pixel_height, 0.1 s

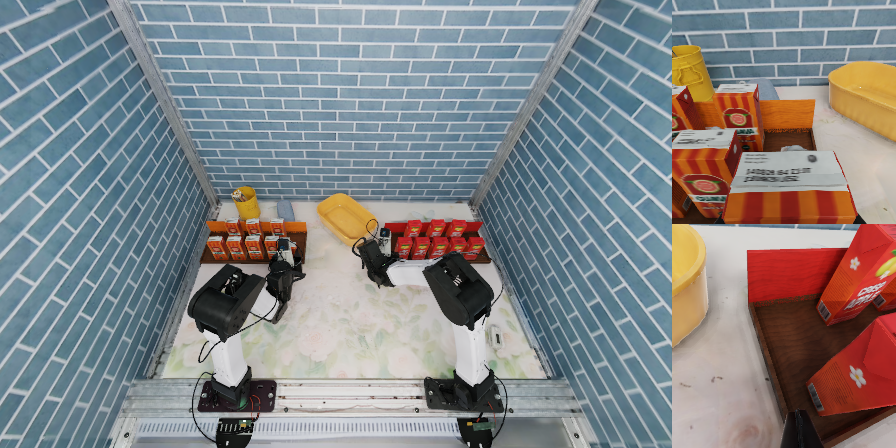R 202 843 561, 37 55 75, 93 -22 -30, 3. L -152 790 534, 0 21 98, 100 1 0, 47. Camera 890, 1 77 64, 100 -1 0

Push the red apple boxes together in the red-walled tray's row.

R390252038501498499499 L291247098503502499496
